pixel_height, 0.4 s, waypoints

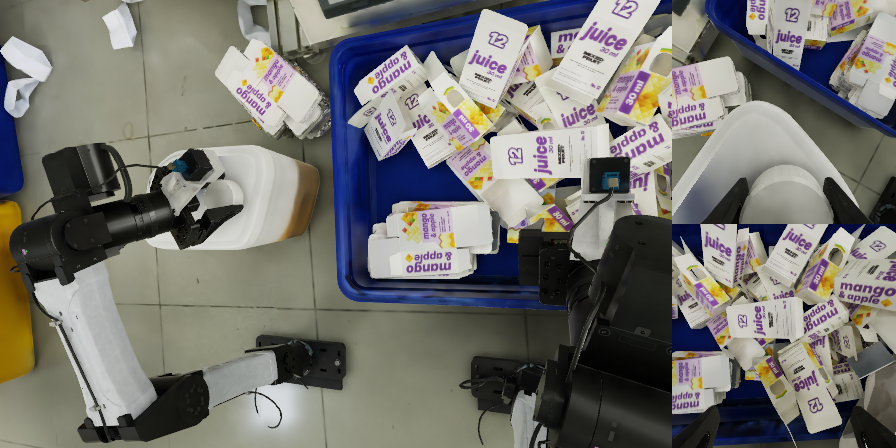R 71 551 -24, 2 88 47, 100 -3 0, 95. L -405 577 19, 42 87 26, 57 -3 -82, 55. Camera 854, -37 93 -4, 93 37 0

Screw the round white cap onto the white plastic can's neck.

R593230303 L225193276503502499539
